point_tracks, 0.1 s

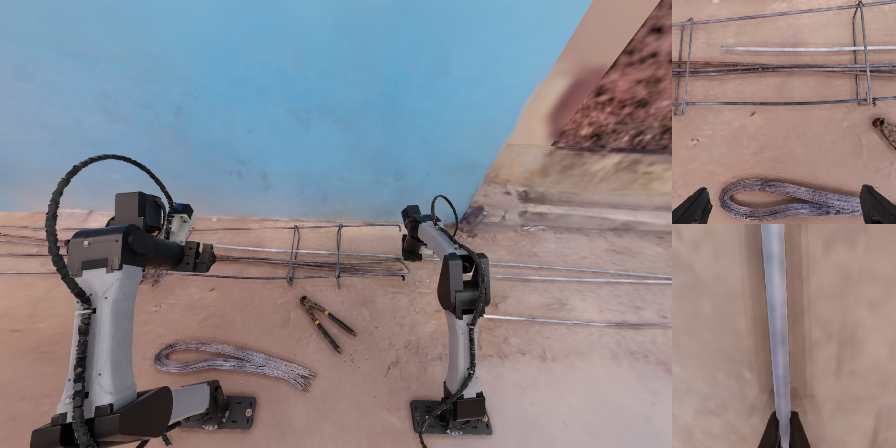R 280 127 976, 9 52 85, -10 85 -51, 8. L -346 83 613, -2 20 98, 100 6 1, 93. Camera 828, 2 -65 -76
0: (413.8, 242.6, 0.874)
1: (408.4, 253.5, 0.983)
2: (408.7, 260.2, 0.969)
10: (160.6, 253.7, 0.496)
11: (216.6, 259.5, 0.614)
12: (169.7, 256.8, 0.613)

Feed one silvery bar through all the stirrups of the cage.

0: (414.4, 242.2, 0.873)
1: (409.0, 254.5, 0.979)
2: (409.2, 259.2, 0.969)
